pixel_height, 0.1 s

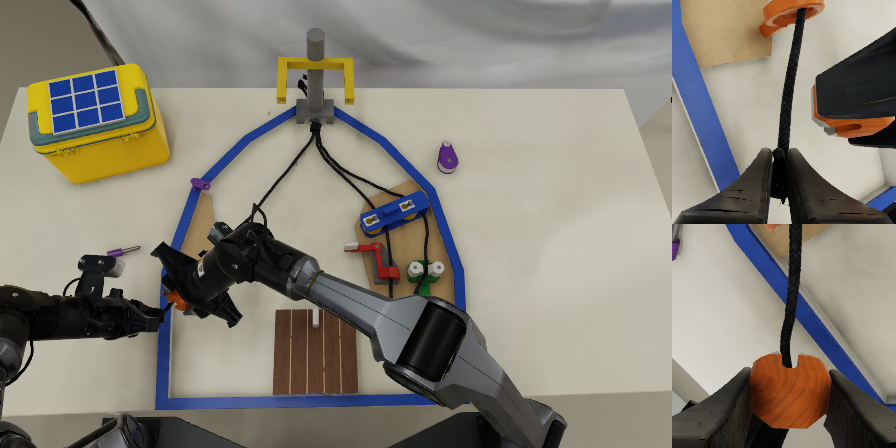R -215 734 207, -58 81 -7, 69 44 -57, 37. L -259 752 183, 52 83 22, 85 -47 -24, 7. Camera 857, 4 90 42, 100 -5 0

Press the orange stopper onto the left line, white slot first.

R177300118502496500489 L154318105499502501493
